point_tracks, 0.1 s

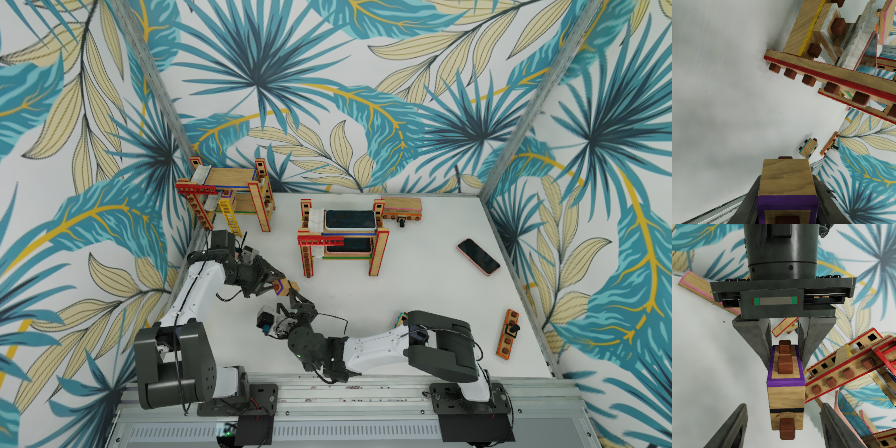R -135 204 782, -47 -60 65, 59 -76 -28, 55. L -167 160 828, 67 25 70, 58 -77 -28, 31. Camera 896, 2 -62 -78
0: (303.9, 337.3, 0.704)
1: (278.9, 308.8, 0.792)
2: (293.8, 289.9, 0.771)
10: (240.1, 274.8, 0.744)
11: (282.5, 273.5, 0.821)
12: (273.3, 286.2, 0.836)

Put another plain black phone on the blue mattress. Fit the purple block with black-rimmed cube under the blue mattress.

0: (302.1, 332.5, 0.714)
1: (277.6, 305.5, 0.803)
2: (291.2, 286.7, 0.782)
10: (240.1, 274.7, 0.744)
11: (279.7, 277.4, 0.825)
12: (276.1, 282.3, 0.831)
